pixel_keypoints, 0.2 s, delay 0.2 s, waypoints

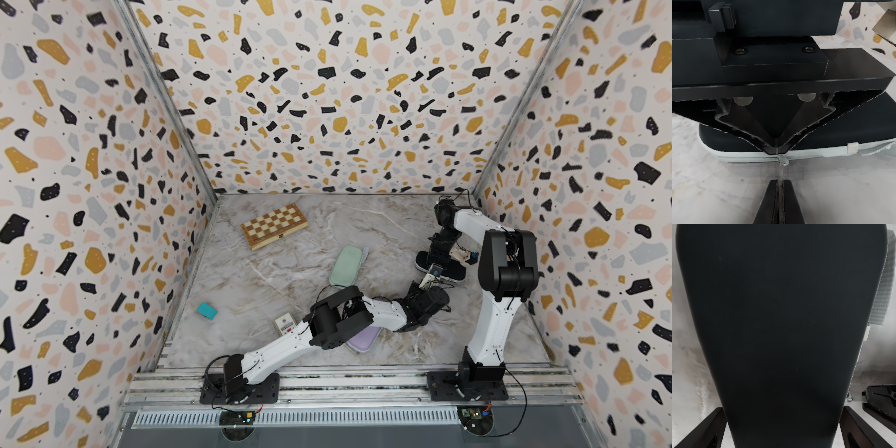R 346 129 978, -4 65 76, -38 70 -61, 77. L 318 192 948, 44 -41 80, 89 34 -31, 3. Camera 870, 1 -64 -77

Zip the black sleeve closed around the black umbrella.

R615526502607548488606567512 L571610507579579511575577507
